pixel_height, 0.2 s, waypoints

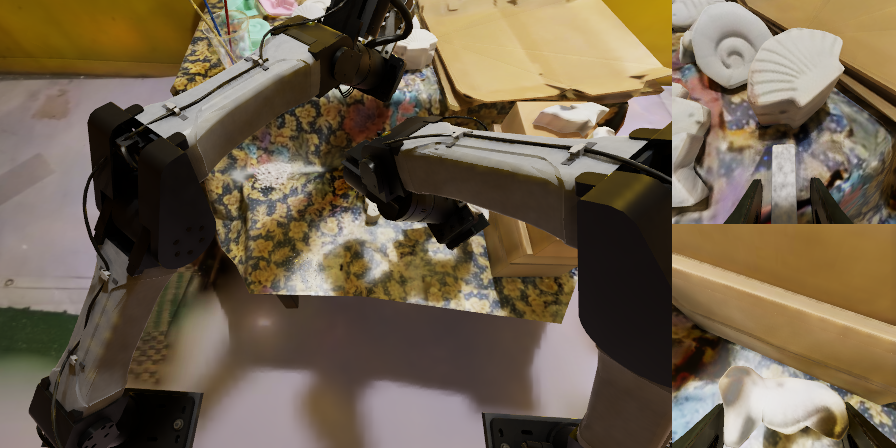R 201 477 263, 73 63 27, 37 -3 -93, 74. L 79 414 498, 45 65 61, 80 1 -60, 34. Camera 551, -2 90 44, 100 3 0

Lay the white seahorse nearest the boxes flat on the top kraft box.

R474188131501501501494 L383061176502500498501
